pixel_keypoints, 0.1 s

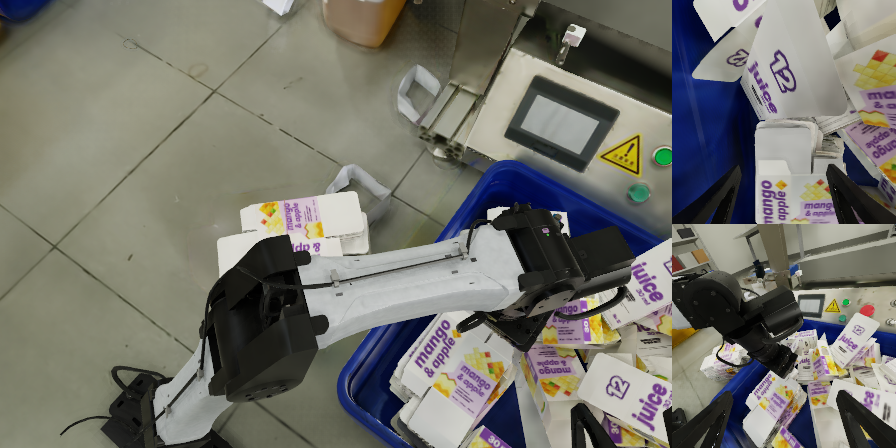R 255 171 477, -9 -72 68, 96 11 25, 95. L 192 102 710, 5 24 97, 78 59 -19, 78. Camera 802, 0 -46 -89

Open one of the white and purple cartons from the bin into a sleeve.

R862925502735791500843794502 L668601505674652505614585502
